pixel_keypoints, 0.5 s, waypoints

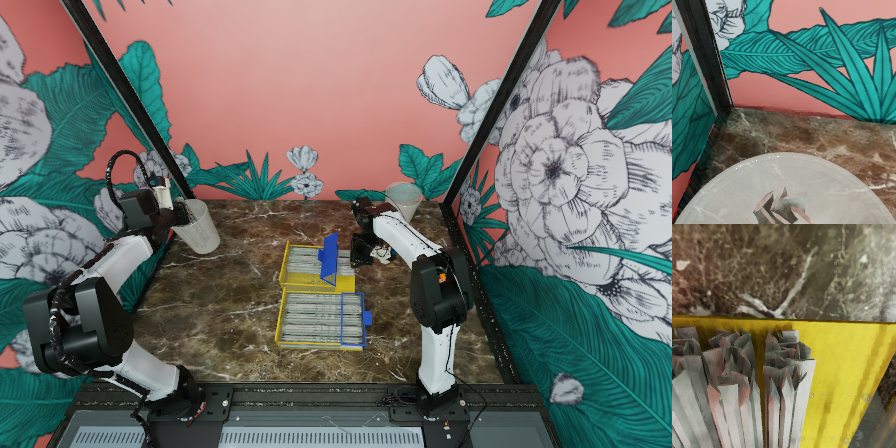R 59 125 816, -26 61 75, -4 76 -64, 25. L -503 -58 798, -14 -41 90, 99 -11 11, 12. Camera 799, 1 -64 -77

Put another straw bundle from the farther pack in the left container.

R531526500518546504518568496 L317500512341476508334477512
